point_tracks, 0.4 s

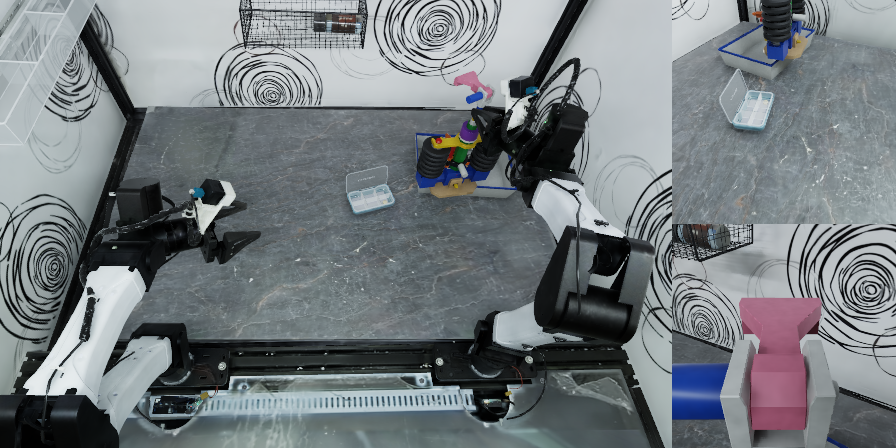R 290 -225 823, -48 -67 57, 88 -40 28, 15. L -165 -5 753, 84 -20 51, 46 77 -45, 65. Camera 860, 3 -53 -85
0: (523.5, 145.8, 0.755)
1: (472.6, 115.5, 0.818)
2: (486.1, 109.9, 0.828)
10: (179.4, 234.7, 0.691)
11: (254.9, 239.2, 0.733)
12: (238.4, 203.8, 0.772)

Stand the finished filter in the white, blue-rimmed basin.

0: (531.1, 129.5, 0.764)
1: (488.5, 96.4, 0.832)
2: (496.7, 94.1, 0.836)
10: (179.4, 234.7, 0.691)
11: (255.0, 239.3, 0.733)
12: (238.3, 203.5, 0.772)
